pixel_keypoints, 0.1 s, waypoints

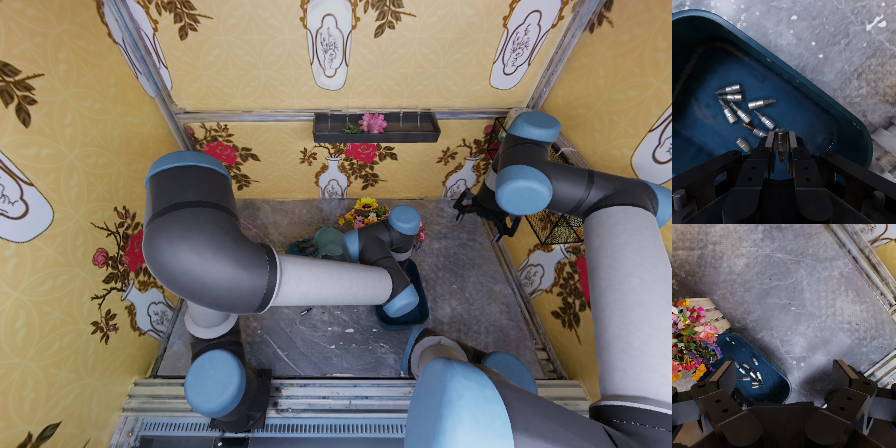R 361 14 712, 3 65 76, 74 50 -45, 85. L 170 170 883, 2 64 77, -62 -59 51, 11. Camera 880, -2 -64 -77

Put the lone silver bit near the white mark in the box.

L559548506551575503556582508
